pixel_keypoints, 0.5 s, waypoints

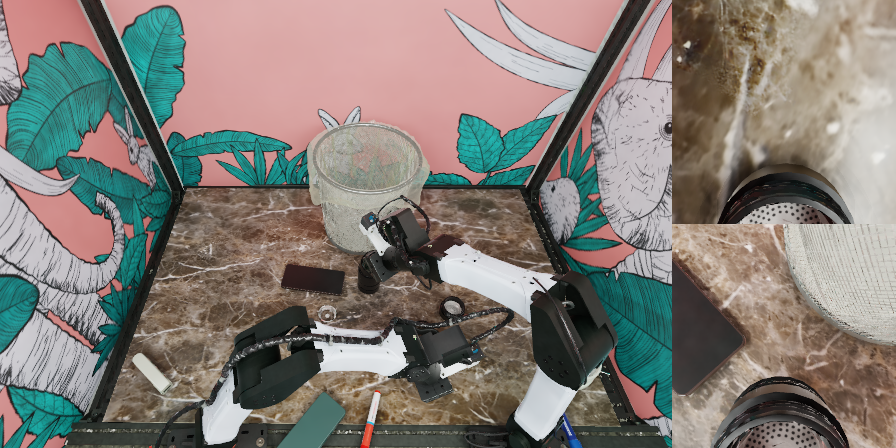R 95 88 915, -36 12 92, 80 -46 38, 52. L 217 338 821, 40 50 76, 26 74 -62, 52. Camera 890, 0 -64 -77

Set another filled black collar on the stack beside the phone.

R561553516531561523542551506 L586713500602741516596719485
